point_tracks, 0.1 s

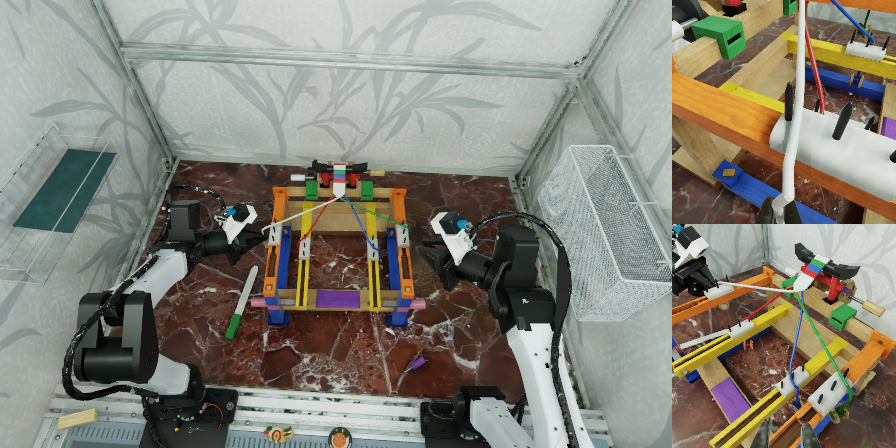R 175 47 785, -68 -31 67, 68 -60 42, 16. L -179 31 956, 83 -11 55, 44 74 -52, 5. Camera 967, 0 -57 -82
0: (479.6, 270.6, 0.705)
1: (418.6, 253.2, 0.778)
2: (429.3, 241.8, 0.793)
10: (212.7, 243.5, 0.890)
11: (264.0, 240.5, 0.949)
12: (260.5, 232.7, 0.962)

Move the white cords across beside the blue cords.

0: (479.6, 270.6, 0.705)
1: (418.7, 253.1, 0.778)
2: (429.2, 241.9, 0.793)
10: (205.0, 234.5, 0.842)
11: (258.2, 233.4, 0.909)
12: (254.9, 226.4, 0.920)
